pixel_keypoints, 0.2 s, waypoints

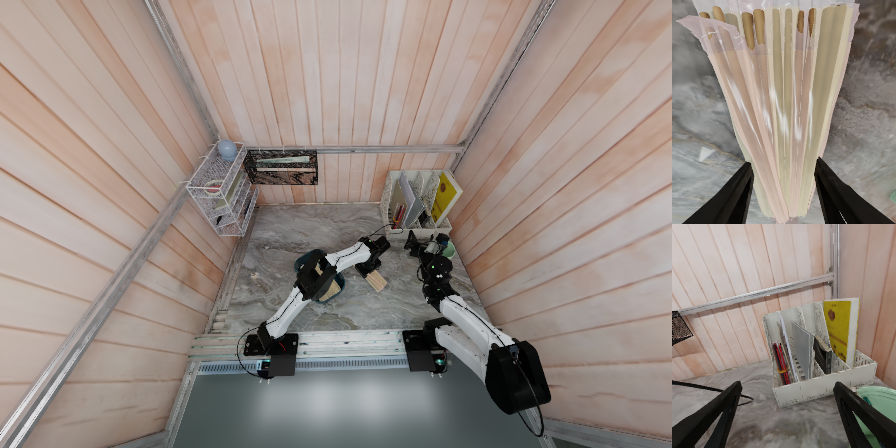R 347 45 779, 9 -81 58, 97 20 13, 91. L 153 225 932, 12 55 82, 80 -54 25, 57. Camera 886, 1 -62 -78

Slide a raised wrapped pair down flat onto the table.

R591557500 L531556507535565505525576509
